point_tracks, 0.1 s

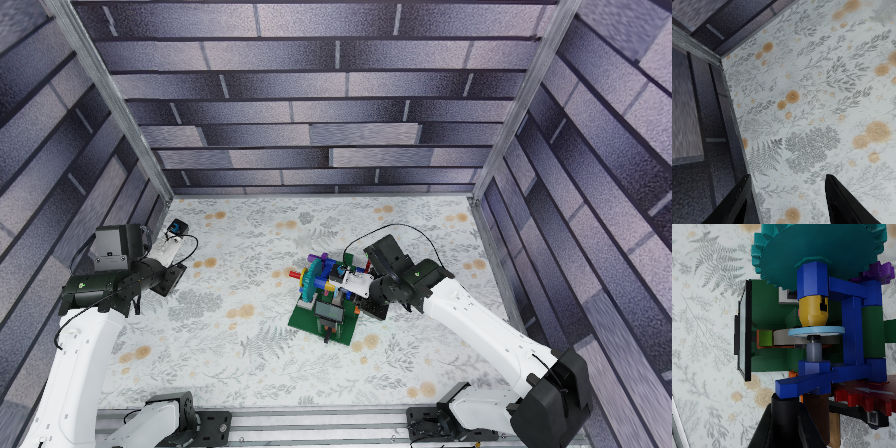R 55 180 776, -44 36 82, 32 -79 52, 17. L -379 92 738, -8 -5 100, 85 51 9, 56. Camera 903, 0 -63 -78
0: (387.7, 289.7, 0.677)
1: (356.8, 306.7, 0.766)
2: (361.3, 292.4, 0.786)
10: (142.1, 275.2, 0.618)
11: (184.2, 272.7, 0.741)
12: (154.1, 256.1, 0.734)

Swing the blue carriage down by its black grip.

0: (386.6, 292.2, 0.680)
1: (357.1, 305.1, 0.774)
2: (359.6, 297.6, 0.785)
10: (142.1, 275.2, 0.618)
11: (184.1, 272.6, 0.741)
12: (154.1, 256.1, 0.734)
